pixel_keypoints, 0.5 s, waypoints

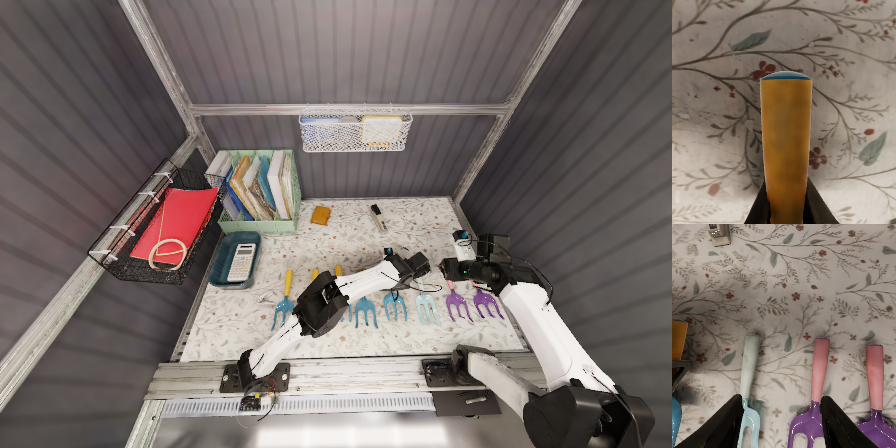R 384 141 716, -5 9 99, 100 -8 6, 56. L 205 222 813, 8 33 94, 99 -9 -5, 21. Camera 796, -1 -63 -78

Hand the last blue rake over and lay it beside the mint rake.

R638569500602564499625561501 L557586516558589514543590513
